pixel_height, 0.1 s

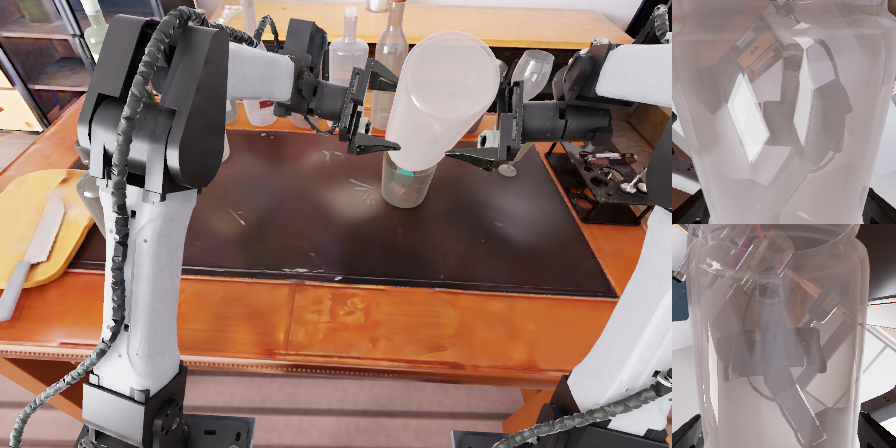R 190 305 493, -95 20 25, -8 60 -79, 92. L 108 308 511, 98 11 -19, 22 -61 76, 92. Camera 531, 2 74 68, 100 -2 0

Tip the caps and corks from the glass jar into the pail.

R450117258536493503497 L415115254534508486488
